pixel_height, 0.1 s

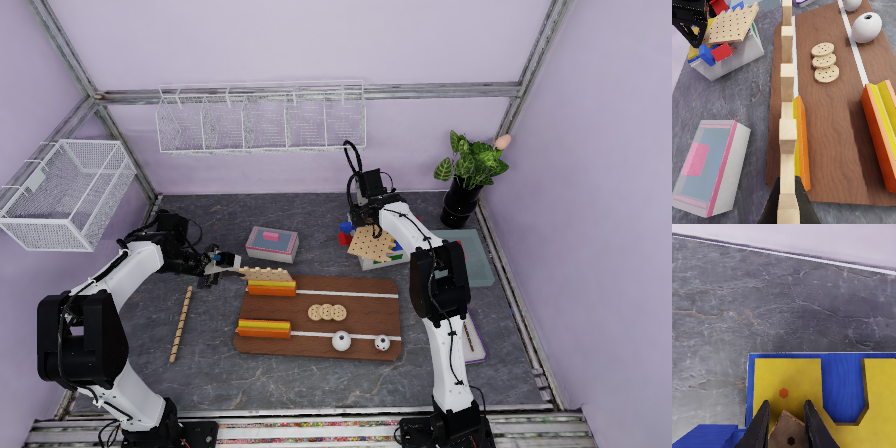R 75 786 681, -14 80 58, 97 1 23, 25. L -245 741 455, 79 59 15, -5 32 -95, 6. Camera 881, -1 77 64, 100 1 0

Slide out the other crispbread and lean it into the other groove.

R363215098501500500499 L240273140500500500494
